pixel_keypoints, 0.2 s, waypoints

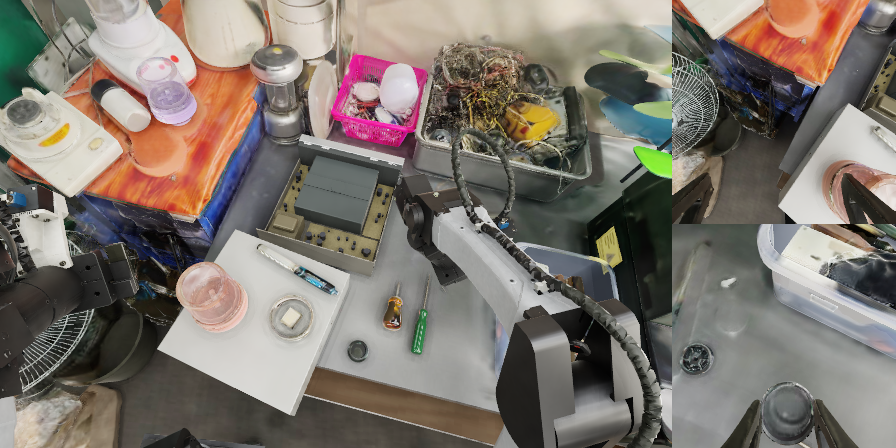R 241 79 660, 56 34 75, 22 82 -53, 39. L -324 56 460, -18 -18 97, 97 -22 14, 92. Camera 699, 1 -51 -86

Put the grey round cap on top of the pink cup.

R594534445612544448617558479 L172579481281517490186558477
